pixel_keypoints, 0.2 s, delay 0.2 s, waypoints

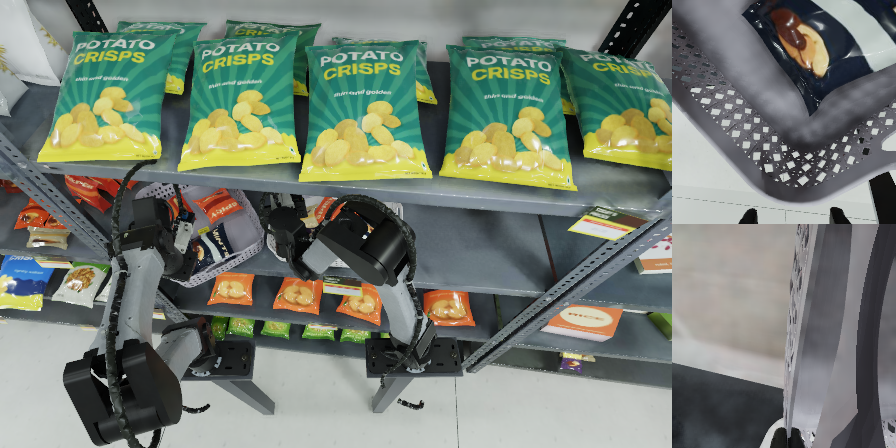R -132 -97 894, -17 -82 54, 98 -18 3, 3. L -363 100 833, -21 28 94, 96 26 13, 35. Camera 865, -1 -55 -84

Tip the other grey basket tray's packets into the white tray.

R483495477467432467474431468 L330551500357571501329561499
